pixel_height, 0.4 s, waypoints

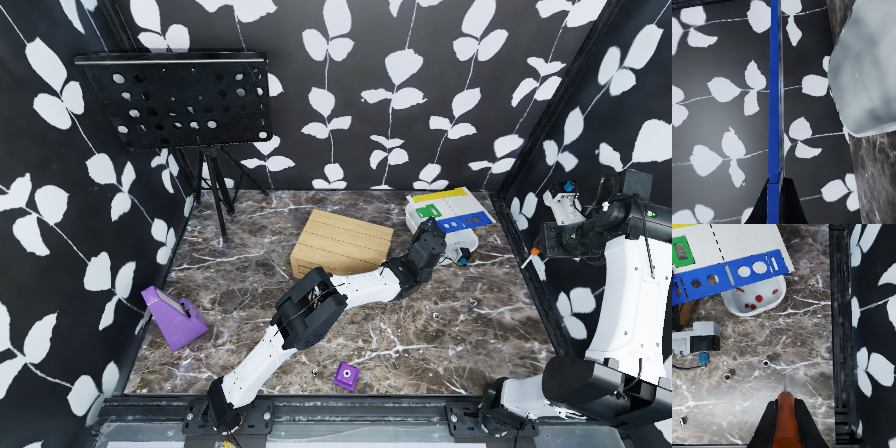R 450 557 400, -1 87 49, 100 1 0, 14. L 265 672 553, 35 11 93, -17 98 -5, 4. Camera 871, 1 78 63, 100 -1 0

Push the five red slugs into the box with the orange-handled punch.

R495269291504458503486 L410215257503508487496
